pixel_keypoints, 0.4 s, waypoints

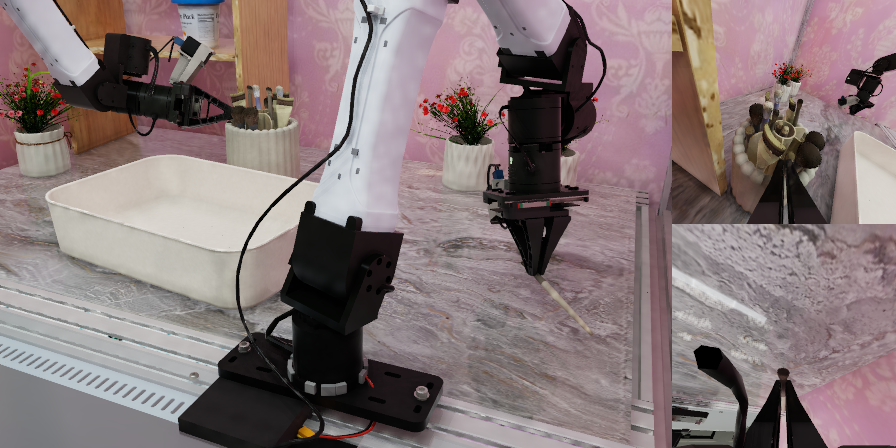R 233 48 747, 6 99 16, 99 -8 15, 6. L -183 -189 1085, 99 14 8, 7 9 -99, 4. Camera 378, 0 -92 -39

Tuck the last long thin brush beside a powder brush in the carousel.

R600223509602369563618363561 L322328502392346500394349505
